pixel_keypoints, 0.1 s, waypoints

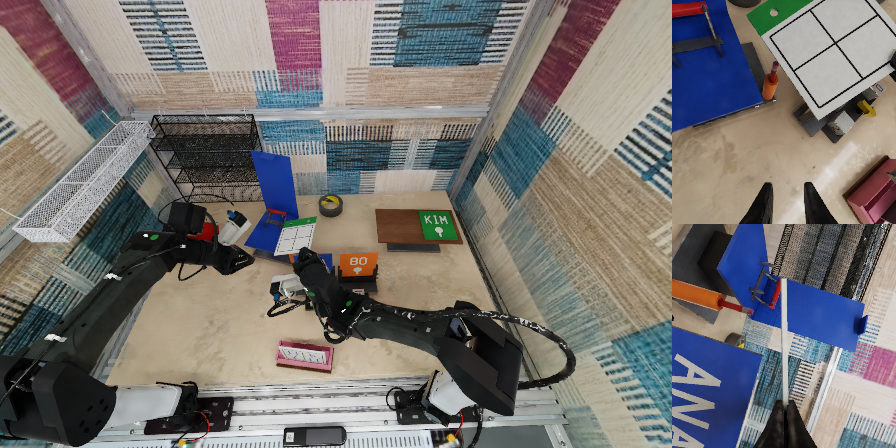R -86 75 698, -36 -57 73, -32 -67 -68, 4. L -239 93 694, 54 22 82, 76 30 -58, 24. Camera 784, -1 -65 -76

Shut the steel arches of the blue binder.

R455608493448556488447551495 L365513546410517560396517552
